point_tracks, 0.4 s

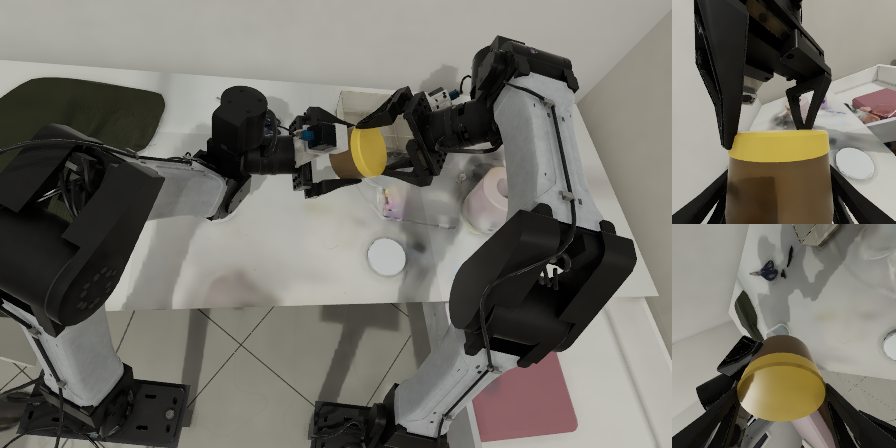R 61 -115 613, -80 10 60, 47 73 49, 81. L 23 -108 637, 94 -6 33, 8 100 -3, 81. Camera 699, 18 -44 -88
0: (453.8, 128.3, 0.542)
1: (361.8, 118.6, 0.588)
2: (390.0, 174.5, 0.638)
10: (274.5, 155.1, 0.597)
11: (353.4, 186.8, 0.635)
12: (348.3, 122.6, 0.638)

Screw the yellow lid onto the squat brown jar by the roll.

0: (454.2, 128.1, 0.541)
1: (373.5, 127.2, 0.611)
2: (379.4, 167.7, 0.613)
10: (274.1, 154.3, 0.597)
11: (353.0, 184.7, 0.635)
12: (348.0, 122.5, 0.638)
